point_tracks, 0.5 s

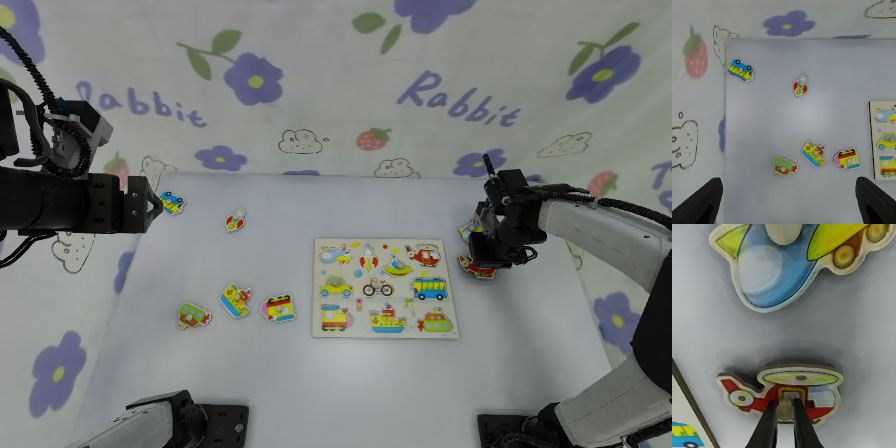R 323 89 698, 0 50 86, 100 2 -1, 12. L -296 -26 432, 1 -2 100, 100 3 -1, 94. Camera 678, 0 -48 -88
0: (506.5, 239.3, 0.594)
1: (474.0, 264.0, 0.698)
2: (488.3, 264.3, 0.698)
10: (36.9, 200.7, 0.312)
11: (162.1, 206.5, 0.431)
12: (80.2, 204.5, 0.433)

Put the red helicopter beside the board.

0: (508.1, 239.4, 0.597)
1: (478.4, 263.8, 0.701)
2: (487.4, 264.0, 0.701)
10: (36.8, 200.7, 0.312)
11: (162.1, 206.5, 0.431)
12: (80.2, 204.5, 0.433)
